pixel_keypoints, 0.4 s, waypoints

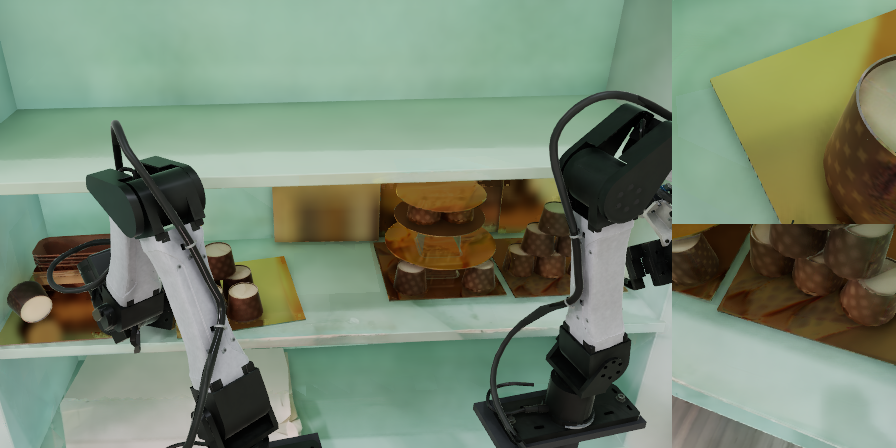R 473 68 1005, -33 20 92, 91 -18 36, 91. L -301 137 1149, 21 -3 98, 97 14 -20, 0. Camera 680, 0 -88 -48

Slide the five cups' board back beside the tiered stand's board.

R855546500767576499821553501 L315627505358614502345611504
